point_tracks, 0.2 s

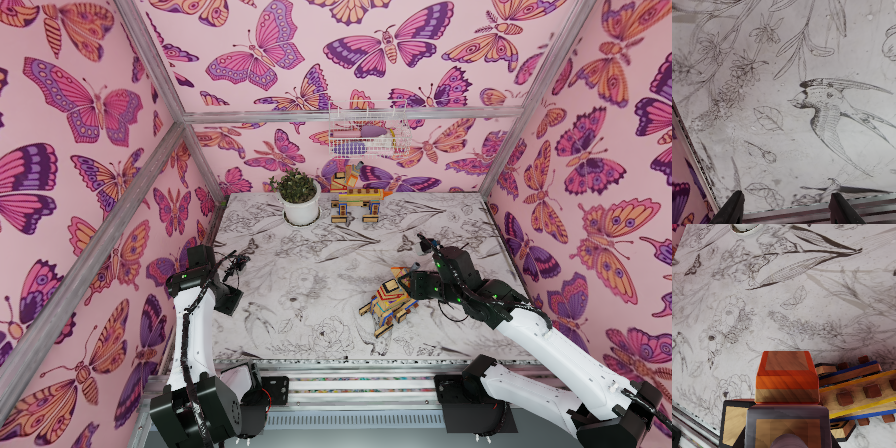R 190 152 760, -49 3 87, 87 5 48, 31. L -309 220 803, -7 41 91, 93 35 -8, 49. Camera 908, -2 -62 -79
0: (442.7, 287.8, 0.655)
1: (399.1, 280.7, 0.747)
2: (413.4, 279.7, 0.772)
10: (214.4, 293.5, 0.693)
11: (238.7, 305.6, 0.800)
12: (217.0, 296.7, 0.806)

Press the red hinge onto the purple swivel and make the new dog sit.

0: (444.4, 285.4, 0.643)
1: (402.4, 275.7, 0.738)
2: (407.7, 275.2, 0.749)
10: (214.4, 293.5, 0.694)
11: (238.8, 305.7, 0.800)
12: (216.9, 296.7, 0.806)
